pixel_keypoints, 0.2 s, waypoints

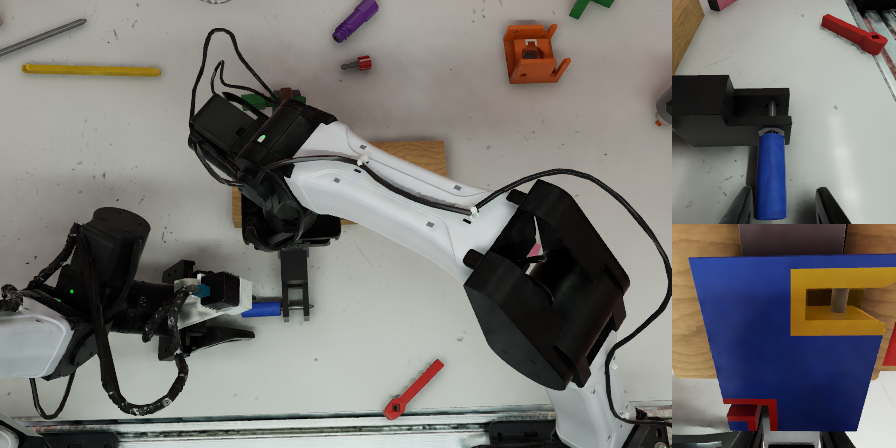R -50 11 841, -3 30 95, 100 -5 5, 36. L -106 108 840, 84 16 53, 3 94 -33, 37. Camera 854, 4 -31 -95

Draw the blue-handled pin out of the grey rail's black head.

R454462500448516501466514499 L309618500411663501411596498
